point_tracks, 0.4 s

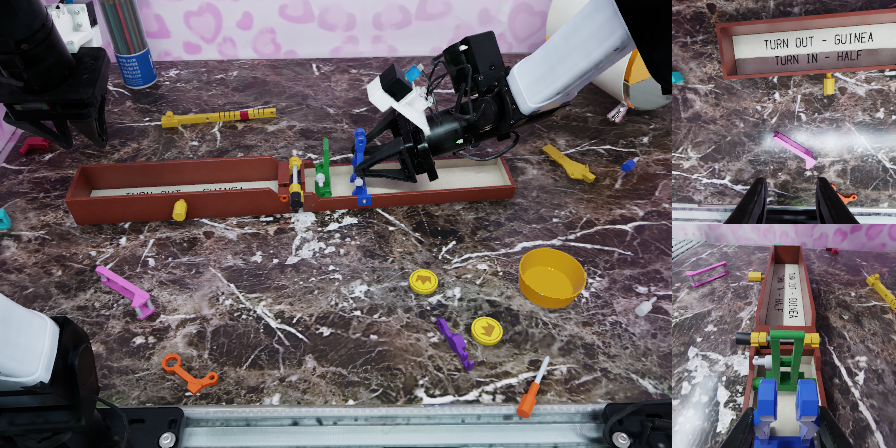R 37 -87 753, -93 29 21, -7 -72 69, 37. L -262 -90 576, 1 53 85, 100 -1 -1, 33. Camera 540, -2 -70 -72
0: (450.4, 129.8, 0.727)
1: (365.9, 173.0, 0.733)
2: (361.5, 146.2, 0.773)
10: (25.3, 43.1, 0.475)
11: (107.5, 136.4, 0.576)
12: (55.9, 137.2, 0.576)

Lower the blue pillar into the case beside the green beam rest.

0: (449.7, 129.2, 0.727)
1: (366.3, 176.6, 0.729)
2: (360.6, 144.3, 0.777)
10: (25.4, 43.2, 0.475)
11: (107.4, 136.5, 0.576)
12: (56.1, 137.3, 0.577)
